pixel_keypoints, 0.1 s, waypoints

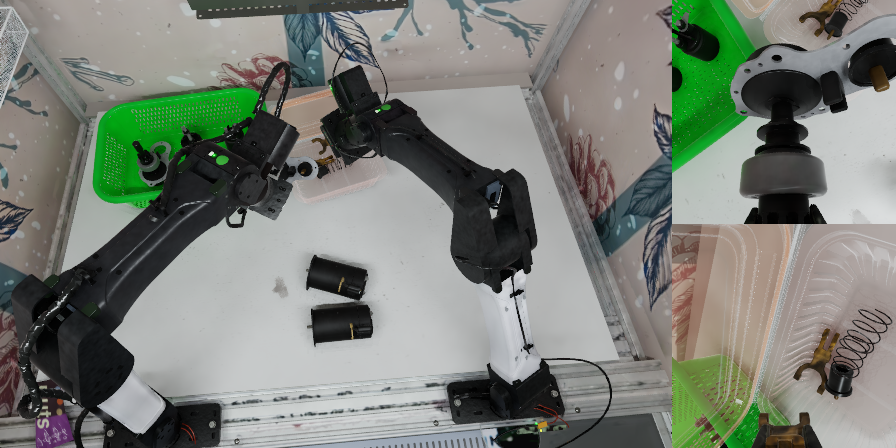R -7 -178 901, -35 -8 93, 50 83 25, 17. L -133 -60 765, -8 -3 100, 89 45 8, 26. Camera 847, -1 -45 -89

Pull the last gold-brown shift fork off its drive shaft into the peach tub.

R518380540497387542503399535 L418445498431454497420446500
